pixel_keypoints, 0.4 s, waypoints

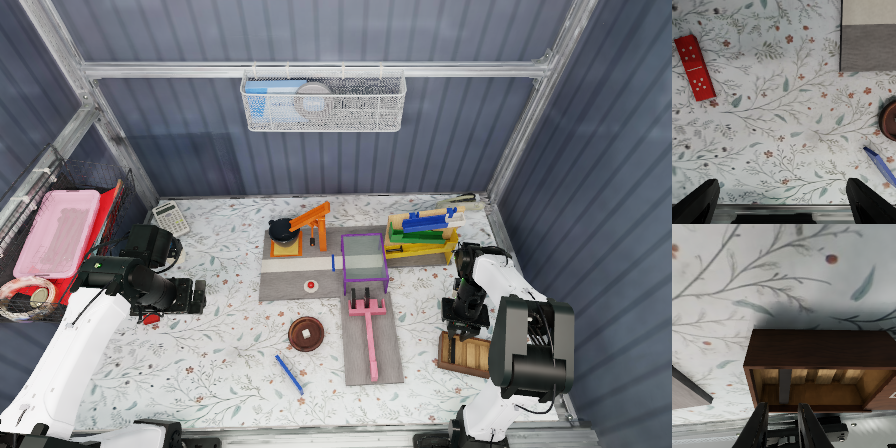R 288 266 878, -3 80 60, 98 14 -15, 20. L -330 167 778, -1 37 93, 100 -1 1, 88. Camera 925, -1 -63 -78

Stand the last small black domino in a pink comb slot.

R632617510612664510626668512 L320600500373617500319618500
